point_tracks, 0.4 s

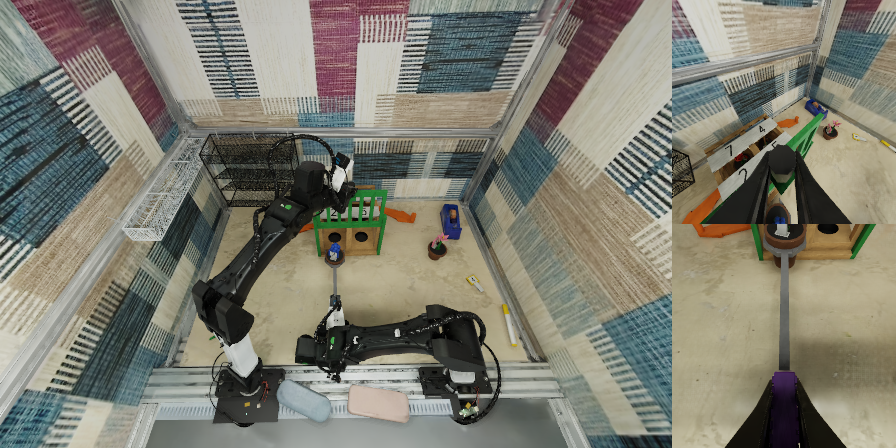R -1 309 798, -1 -7 100, 100 -1 1, 21. L 42 -103 751, 66 -30 69, 72 52 -46, 22. Camera 897, -2 -64 -77
0: (336.1, 343.5, 0.679)
1: (329.1, 322.9, 0.798)
2: (342.2, 322.8, 0.799)
10: (322.0, 198.4, 0.669)
11: (355.8, 192.1, 0.741)
12: (345.1, 185.6, 0.761)

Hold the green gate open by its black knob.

0: (336.9, 343.7, 0.682)
1: (334.1, 322.9, 0.802)
2: (340.4, 322.7, 0.801)
10: (322.0, 198.4, 0.669)
11: (353.0, 190.4, 0.747)
12: (347.9, 187.3, 0.756)
